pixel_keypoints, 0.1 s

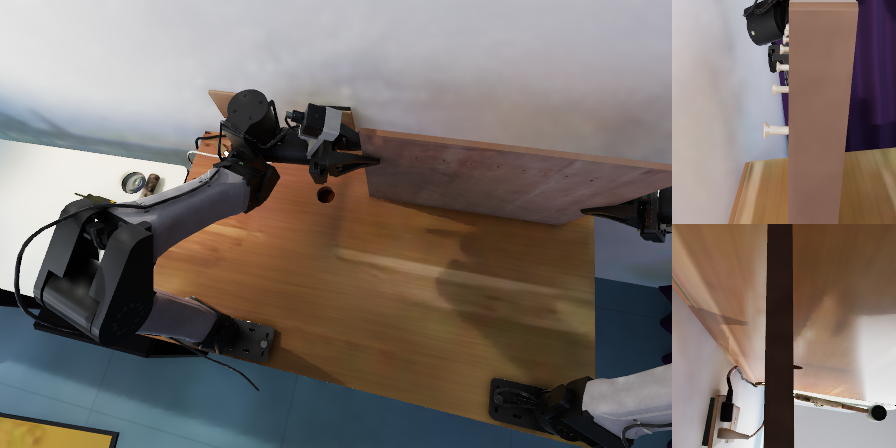R 429 -27 581, -61 1 79, -20 97 -16, 9. L 57 -110 535, 98 11 -14, -13 98 -17, 22. Camera 722, -11 -32 -94

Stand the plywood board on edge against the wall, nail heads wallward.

R853469504756465505755481508 L464381485538404485540386478
